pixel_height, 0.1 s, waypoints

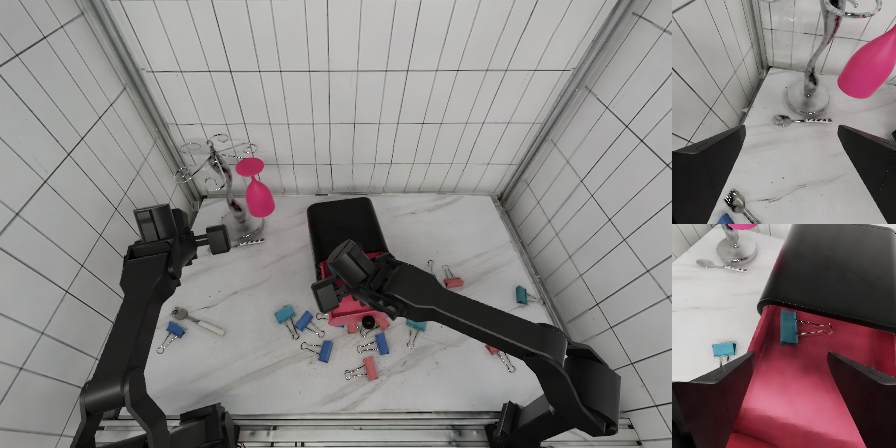R 23 603 341, -28 74 60, 90 -1 43, 67. L -344 568 425, -19 62 76, 97 0 25, 86. Camera 802, 0 77 64, 100 0 0

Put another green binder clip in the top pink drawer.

R347277204500501500502 L194239234500500500500
